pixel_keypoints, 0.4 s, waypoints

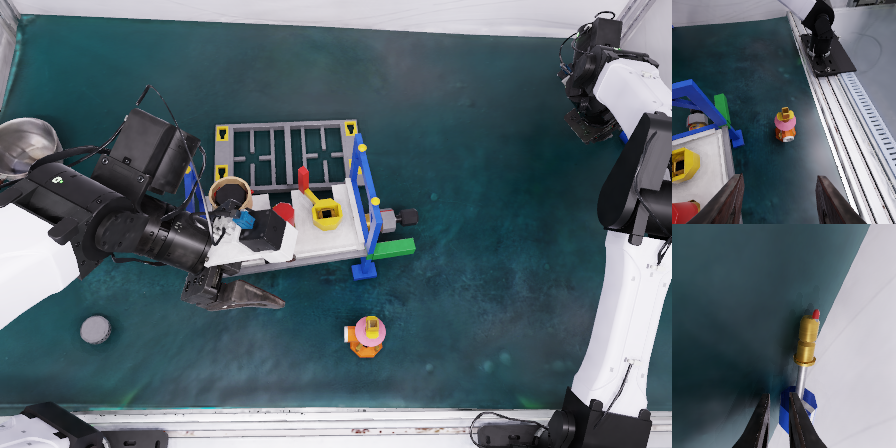R 499 -172 900, 63 21 75, 71 -55 -45, 16. L -65 60 557, 79 39 47, -17 89 -43, 49. Camera 724, 5 -44 -90

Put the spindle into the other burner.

R769314483772351490789335492 L342521500434627498449536502
